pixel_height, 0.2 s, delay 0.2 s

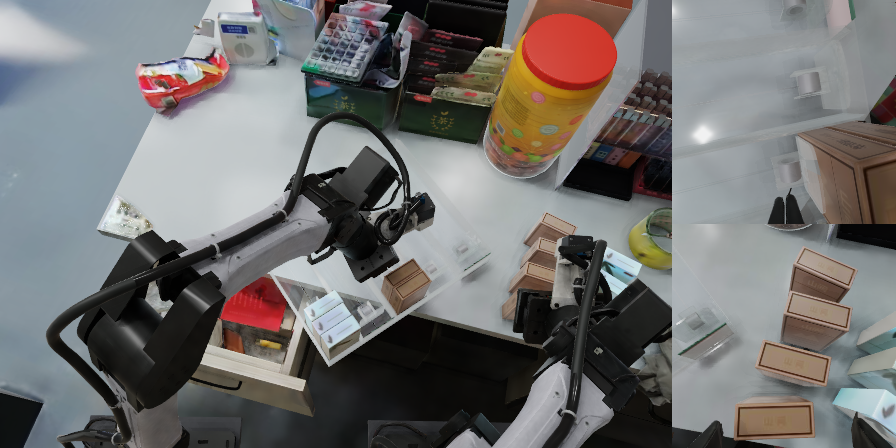R 301 740 231, 11 75 66, 99 -6 -9, 71. L 73 788 304, 45 89 1, 38 -18 -91, 0. Camera 860, 0 91 42, 100 0 0

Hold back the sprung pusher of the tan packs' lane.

R545297115502498501499 L386265061498500500500
